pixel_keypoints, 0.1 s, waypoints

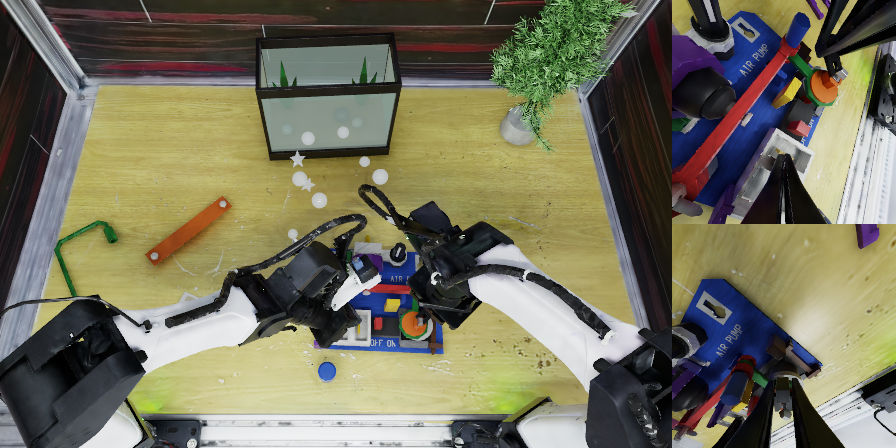R 165 141 805, -1 43 90, 68 67 -31, 19. L 30 165 815, 64 31 71, 45 59 -67, 0. Camera 857, 1 -42 -91

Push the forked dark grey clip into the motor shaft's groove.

R612592500592620496601633503 L464634514509663516504651516
